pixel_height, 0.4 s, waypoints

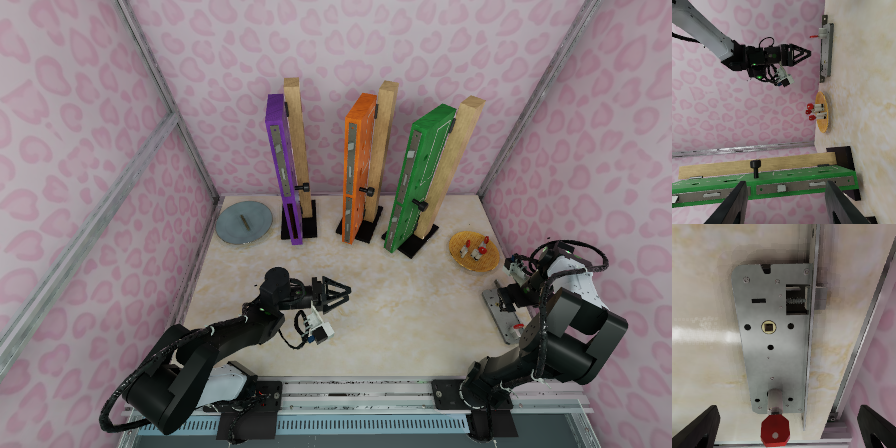R 537 794 330, 7 100 1, 99 -7 12, 92. L 24 688 316, 99 7 11, -8 100 4, 49. Camera 883, 0 78 63, 100 0 0

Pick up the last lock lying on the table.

R516307089499499503499 L346296191497502501501
